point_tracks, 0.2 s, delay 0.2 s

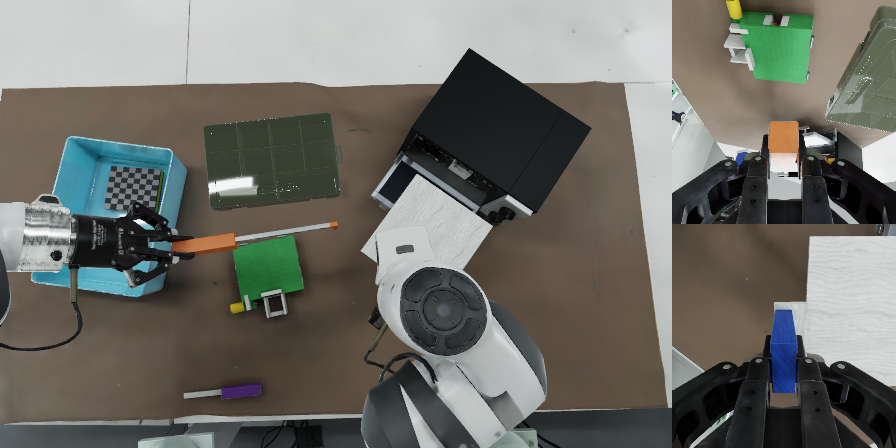R 101 113 636, 4 13 99, 60 -80 8, 19. L -257 40 625, 67 11 73, -17 -94 29, 25. Camera 877, 1 -14 -99
0: (404.0, 293.1, 0.518)
1: (387.5, 298.6, 0.635)
2: (400.6, 280.3, 0.638)
10: (105.3, 242.8, 0.537)
11: (184.6, 235.2, 0.631)
12: (185.9, 260.5, 0.618)

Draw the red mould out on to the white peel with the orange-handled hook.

0: (398.5, 262.7, 0.579)
1: (384.1, 269.4, 0.697)
2: (390.1, 260.8, 0.699)
10: (153.2, 240.1, 0.537)
11: (224.6, 237.0, 0.630)
12: (226.7, 248.1, 0.624)
